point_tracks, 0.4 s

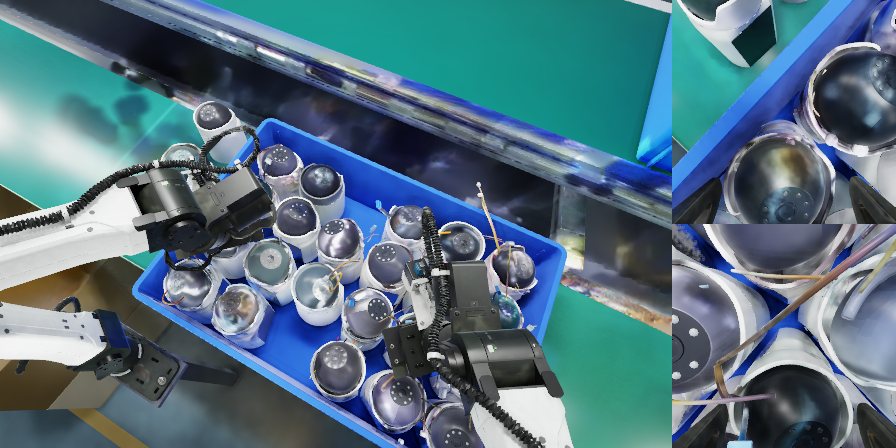R 135 175 585, -7 19 98, 96 -25 12, 91. L -197 8 656, -12 0 99, 96 -24 12, 92. Camera 735, 0 -43 -90
0: (450.3, 345.9, 0.467)
1: (388.4, 346.5, 0.579)
2: (455.3, 326.4, 0.591)
10: (208.2, 229.3, 0.536)
11: (255.0, 220.8, 0.662)
12: (190.8, 236.0, 0.649)

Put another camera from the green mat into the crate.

0: (495.1, 364.7, 0.378)
1: (413.5, 346.9, 0.495)
2: (496.3, 340.3, 0.498)
10: (175.0, 151.7, 0.499)
11: (238.2, 163.0, 0.621)
12: (169.8, 166.6, 0.618)
